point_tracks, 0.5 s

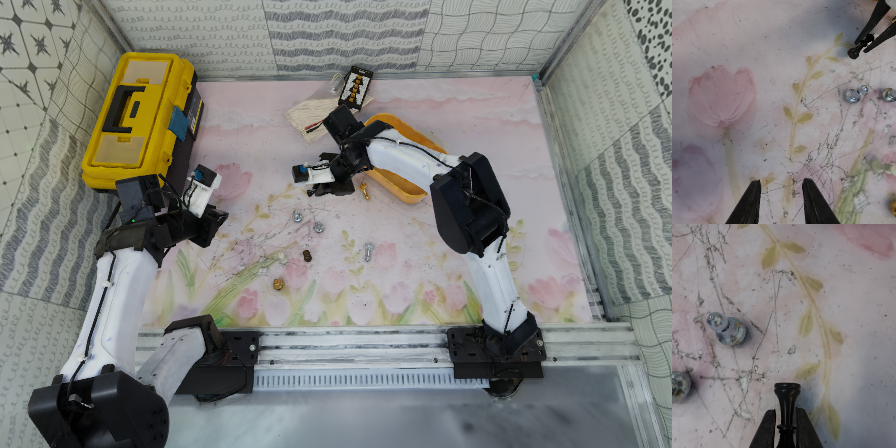R -43 -84 891, -55 39 73, -28 -92 28, 12. L -254 -22 772, 33 -23 92, 87 45 -20, 27. Camera 838, -2 -36 -93
0: (346.8, 164.8, 0.803)
1: (320.5, 195.6, 0.887)
2: (317.0, 183.9, 0.896)
10: (175.5, 226.9, 0.662)
11: (225.7, 218.3, 0.767)
12: (208.1, 208.6, 0.776)

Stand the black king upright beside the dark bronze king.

0: (340.0, 171.4, 0.718)
1: (321.4, 197.8, 0.822)
2: (316.1, 190.8, 0.822)
10: (175.6, 226.8, 0.662)
11: (225.8, 218.3, 0.767)
12: (208.1, 208.5, 0.776)
